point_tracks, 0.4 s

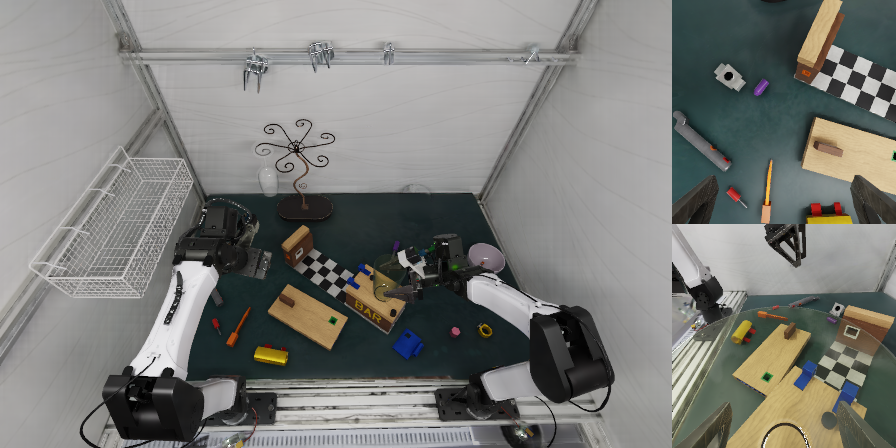R 136 149 798, -97 17 19, 0 -76 65, 76. L -226 99 788, 9 20 98, 97 19 -13, 94. Camera 887, 1 -65 -76
0: (433.2, 274.0, 0.775)
1: (389.1, 296.6, 0.766)
2: (384.9, 264.7, 0.829)
10: (230.1, 257.7, 0.671)
11: (270.5, 266.0, 0.780)
12: (230.0, 257.3, 0.795)

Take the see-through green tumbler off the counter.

0: (433.1, 274.0, 0.775)
1: (388.6, 294.0, 0.771)
2: (385.1, 267.0, 0.824)
